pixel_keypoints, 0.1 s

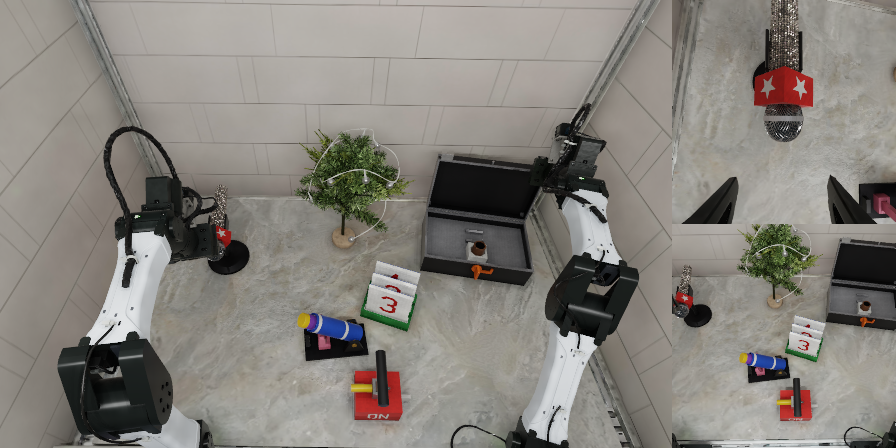R 526 -145 1008, 14 -33 93, -98 -14 10, 31. L -294 54 862, 2 17 99, 99 -14 1, 66. Camera 922, 1 -65 -76

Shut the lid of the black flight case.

R726437483718417481699413480 L344526500387532500346541500
